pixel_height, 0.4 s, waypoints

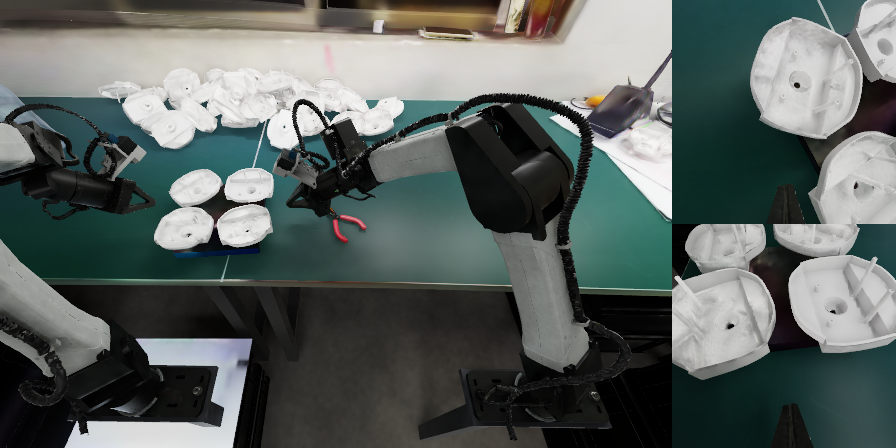R -99 508 459, -81 58 5, 7 1 100, 0. L -400 481 438, 41 79 46, 89 -23 -41, 0. Camera 563, 0 79 62, 100 0 0

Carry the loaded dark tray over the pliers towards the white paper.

R285207044499500500500 L150210061528543495500
